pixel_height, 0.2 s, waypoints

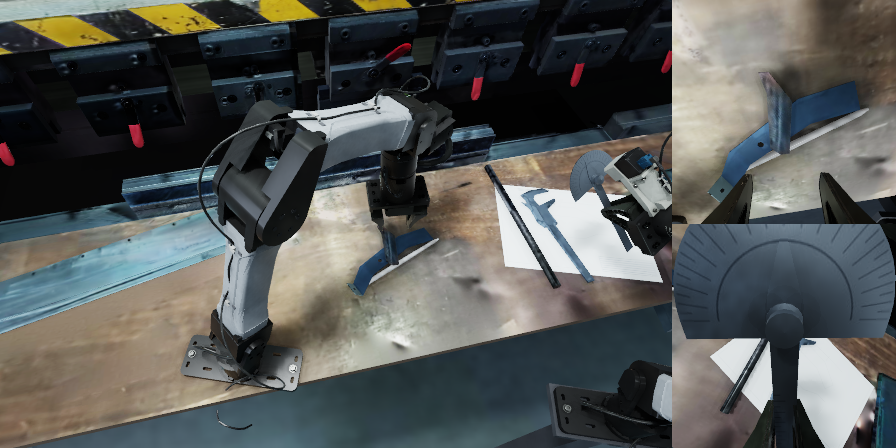R 448 533 402, -27 69 68, 76 -28 59, 14. L 111 628 444, 8 100 -7, 100 -7 6, 49. Camera 717, 0 82 58, 100 0 0

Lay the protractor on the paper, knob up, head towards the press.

R623210165482518498486 L392228079499500503501
